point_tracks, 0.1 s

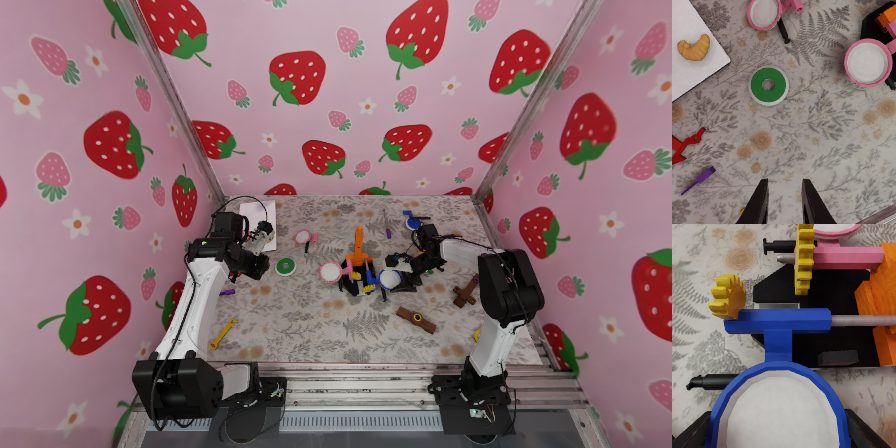R 189 186 924, -69 50 52, -10 -78 62, 81. L -213 119 786, 23 26 94, 90 32 -31, 24. Camera 886, -1 -63 -78
0: (421.6, 263.7, 0.862)
1: (394.9, 292.6, 0.893)
2: (388.2, 265.7, 0.956)
10: (239.1, 259.7, 0.673)
11: (268.7, 268.1, 0.779)
12: (256.4, 262.5, 0.792)

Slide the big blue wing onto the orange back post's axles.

0: (420.4, 259.8, 0.871)
1: (392.8, 283.3, 0.913)
2: (388.7, 267.7, 0.951)
10: (239.1, 259.7, 0.673)
11: (268.7, 268.1, 0.779)
12: (256.5, 262.6, 0.792)
